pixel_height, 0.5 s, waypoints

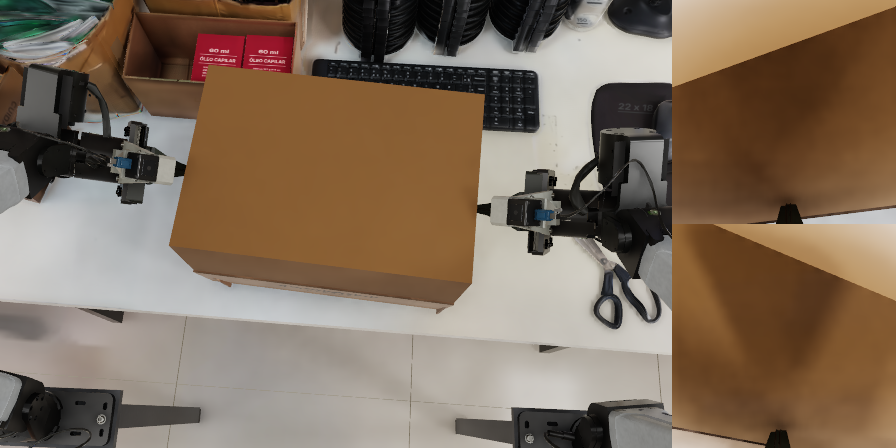R 176 751 252, -90 40 19, 4 -36 93, 0. L -190 756 304, 91 41 0, -16 35 -92, 0. Camera 914, -1 96 29, 100 1 0

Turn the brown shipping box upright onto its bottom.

R471214215459511523500 L193180216455494483500
